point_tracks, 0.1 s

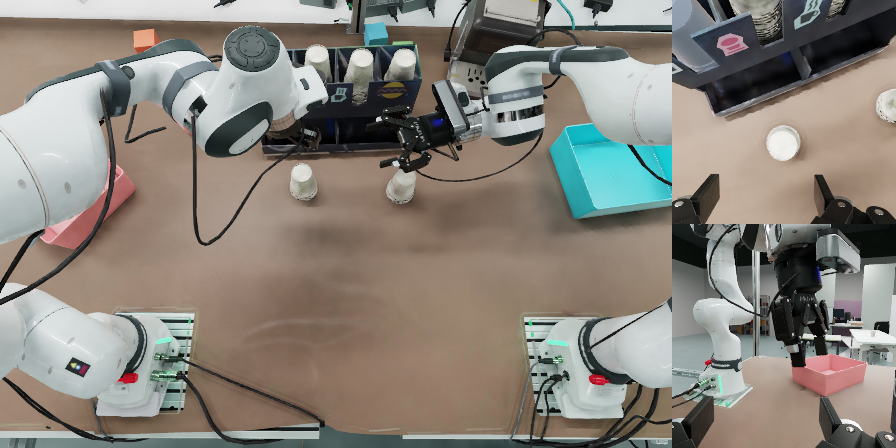R 79 -164 852, -96 27 -11, -29 -91 31, 87. L -99 -177 855, 2 13 99, 94 34 -7, 79. Camera 1033, 2 -32 -95
0: (426.2, 132.5, 0.865)
1: (381.6, 168.2, 0.835)
2: (365.4, 125.3, 0.868)
10: (280.4, 119.0, 0.736)
11: (311.3, 148.5, 0.851)
12: (267.9, 133.2, 0.858)

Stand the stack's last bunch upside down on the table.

0: (426.2, 132.5, 0.865)
1: (381.6, 168.3, 0.835)
2: (365.4, 125.2, 0.868)
10: (283.7, 117.6, 0.739)
11: (315.0, 149.7, 0.852)
12: (272.2, 134.1, 0.863)
